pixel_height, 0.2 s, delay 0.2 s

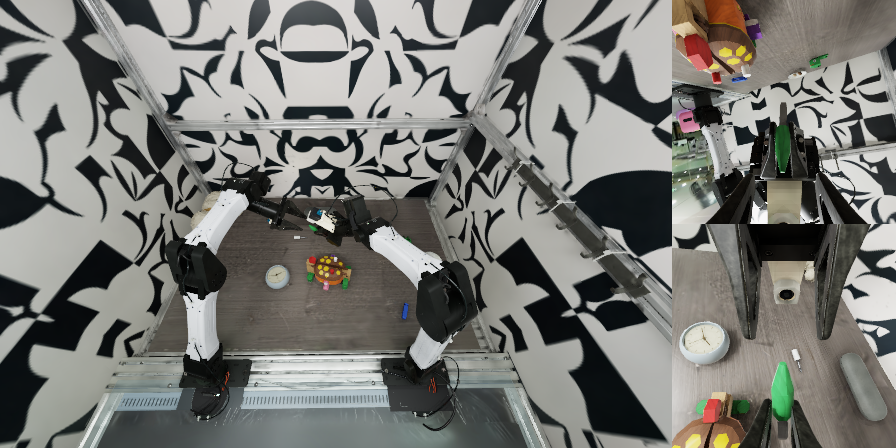R -58 593 448, -78 54 32, 23 -23 95, 13. L -117 560 458, 88 46 -11, 24 -24 94, 42. Camera 801, 0 78 63, 100 -1 0

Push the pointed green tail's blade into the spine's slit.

R318230210500499501487 L301222241500500500501
